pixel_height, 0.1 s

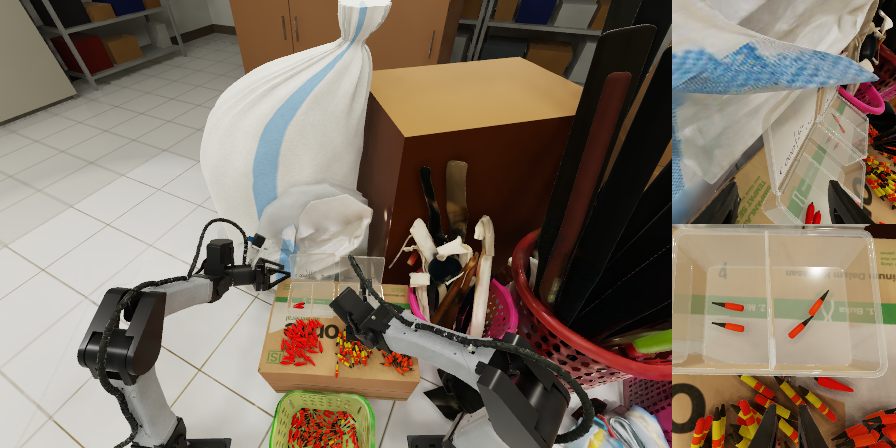R 65 757 369, 3 85 52, 100 -1 -3, 16. L -165 713 510, 89 31 32, 44 -48 -76, 59. Camera 800, -1 71 70, 100 2 0

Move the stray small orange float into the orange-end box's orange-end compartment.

R365323043500500500501 L284271094503503498501
